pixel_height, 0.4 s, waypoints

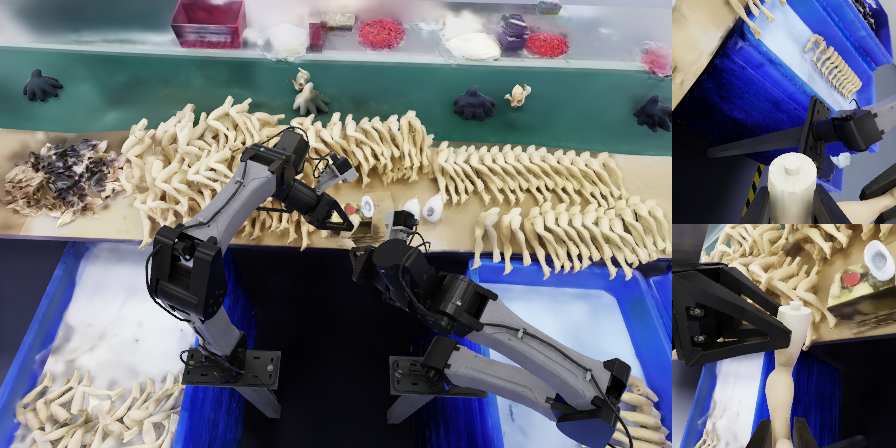R 49 710 366, -47 53 70, 78 62 5, 14. L 26 725 441, 81 54 -23, 25 -67 -70, 23. Camera 951, 1 85 52, 100 -1 0

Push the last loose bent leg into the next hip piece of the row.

R358253241500500500521 L346224226500500500477
